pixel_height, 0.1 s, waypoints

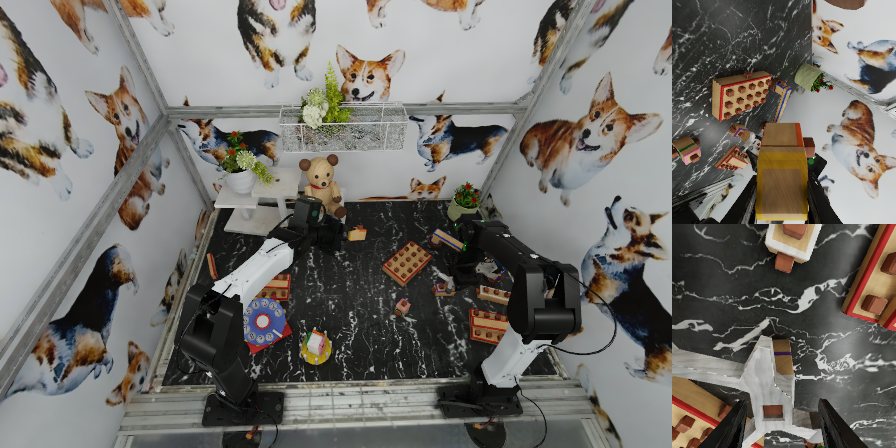R 374 803 455, 0 100 -2, 4 -2 -100, 52. L 39 649 522, 75 51 43, 19 -78 59, 31. Camera 884, 0 76 65, 100 0 0

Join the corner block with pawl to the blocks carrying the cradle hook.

R454280075502500501499 L350234235500501499469
